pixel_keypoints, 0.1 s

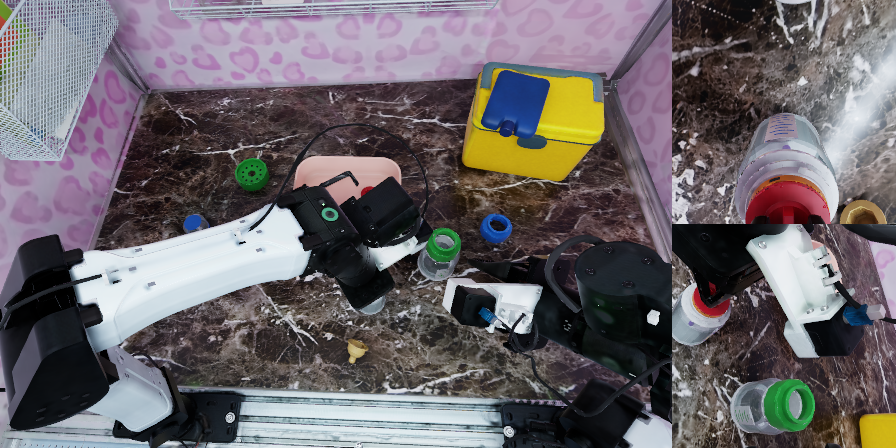R 175 66 486, -51 -24 83, 19 -97 -17, 27. L 52 89 616, 28 35 89, 47 76 -44, 18. Camera 699, -8 -46 -88

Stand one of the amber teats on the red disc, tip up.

R736642500634608501644549499 L513551494539599493526566496
